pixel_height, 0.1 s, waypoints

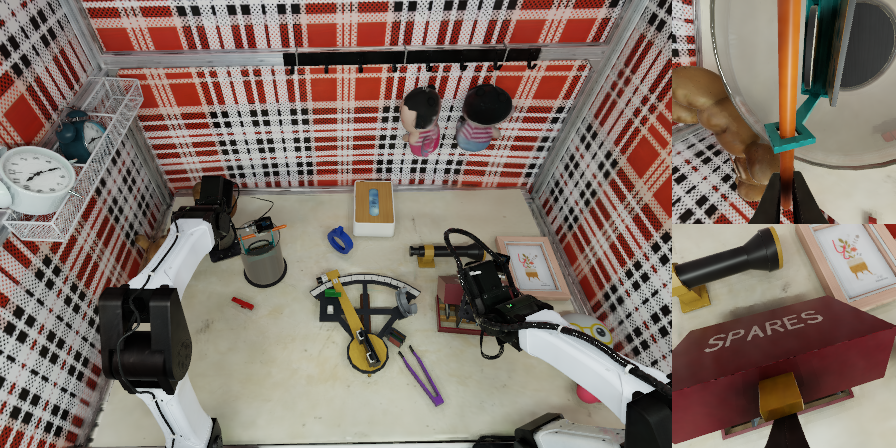R 316 788 423, 24 79 57, 93 -2 -37, 0. L -275 743 563, -18 87 46, 31 49 -81, 7. Camera 898, -1 77 64, 100 1 0

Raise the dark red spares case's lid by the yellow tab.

R483304109501500500500 L225245155499502500493
